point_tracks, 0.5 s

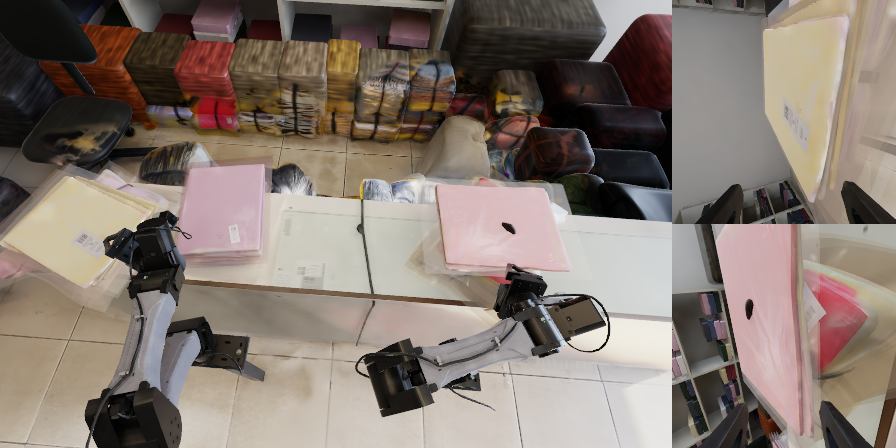R 388 122 775, 15 -41 90, -12 89 43, 53. L -502 56 813, -86 -18 49, 34 53 78, 72. Camera 937, 1 -48 -88
0: (527.5, 312.6, 0.667)
1: (514.3, 264.4, 0.759)
2: (503.4, 291.4, 0.791)
10: (153.3, 259.4, 0.755)
11: (138.1, 256.8, 0.849)
12: (106.1, 238.2, 0.777)

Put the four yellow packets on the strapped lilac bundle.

0: (527.5, 312.6, 0.667)
1: (514.3, 264.3, 0.759)
2: (503.3, 291.6, 0.791)
10: (154.7, 262.9, 0.759)
11: (140.2, 263.2, 0.854)
12: (109.4, 242.7, 0.787)
